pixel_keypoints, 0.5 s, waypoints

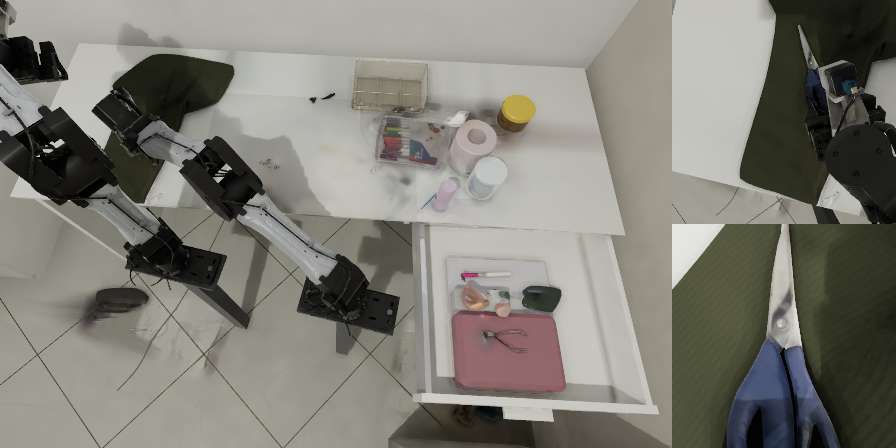R -486 -232 1034, -34 -26 90, 87 -45 19, 59. L -546 -264 731, -7 -3 100, 98 -17 7, 95. Camera 877, 0 -41 -91

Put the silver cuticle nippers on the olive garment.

R310357452298364456332343459 L151244500
